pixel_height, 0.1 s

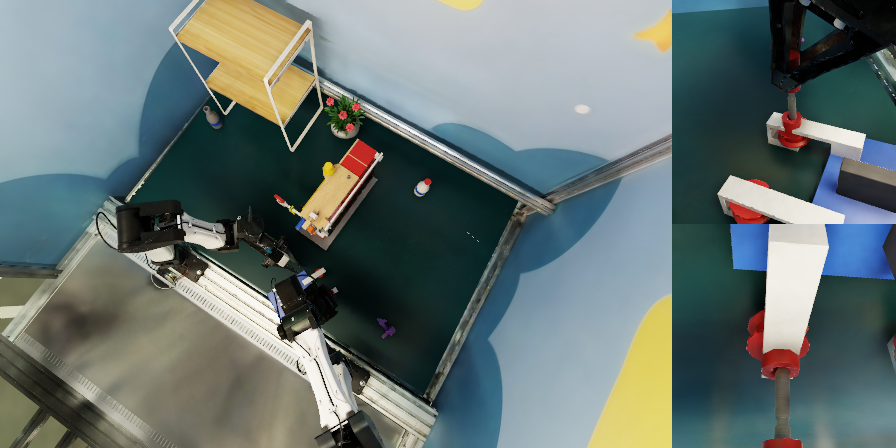R -12 924 -10, 40 86 32, -61 -1 79, 14. L -115 935 68, 80 24 -55, -58 4 -82, 18. Camera 1007, 1 98 21, 100 -1 0

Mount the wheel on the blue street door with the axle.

R330292075501499501486 L296267072500500500499
